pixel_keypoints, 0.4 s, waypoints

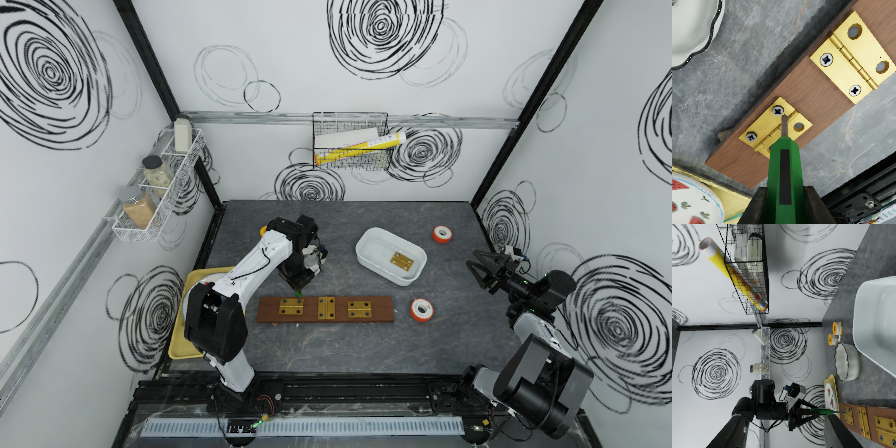R 388 98 774, -71 -55 44, -3 65 76, 49. L -116 182 823, -3 67 74, 70 54 -47, 21. Camera 900, 2 -64 -77

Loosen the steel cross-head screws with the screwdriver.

R680594500644541496632563504 L456554490459592498460584490
